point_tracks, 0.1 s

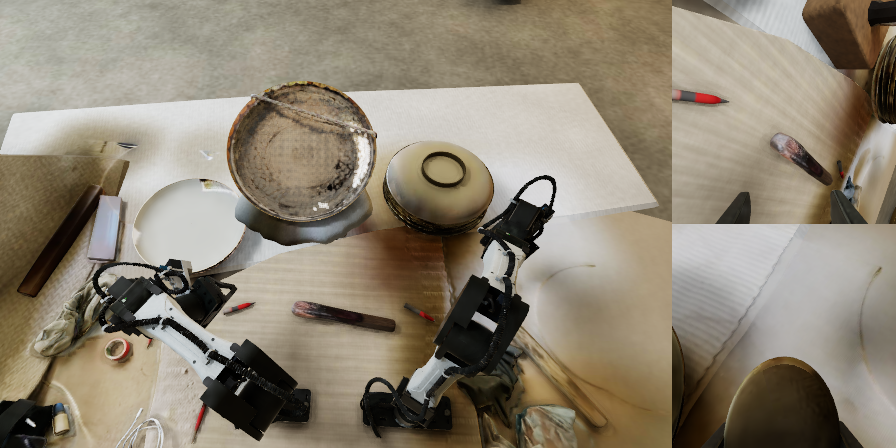R 454 43 981, 54 2 84, 58 71 -39, 55. L -239 155 837, 43 -8 90, 61 -71 -35, 45. Camera 986, 1 -52 -85
0: (507.7, 242.2, 0.880)
1: (504.4, 230.5, 0.995)
2: (527.1, 252.1, 0.966)
10: (181.8, 311.5, 0.729)
11: (233.4, 286.1, 0.826)
12: (218.0, 305.4, 0.849)

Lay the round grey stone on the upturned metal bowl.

0: (497.7, 222.2, 0.881)
1: (490.6, 215.8, 1.000)
2: (511.6, 230.5, 0.978)
10: (181.7, 311.4, 0.729)
11: (233.3, 285.9, 0.826)
12: (218.0, 305.3, 0.849)
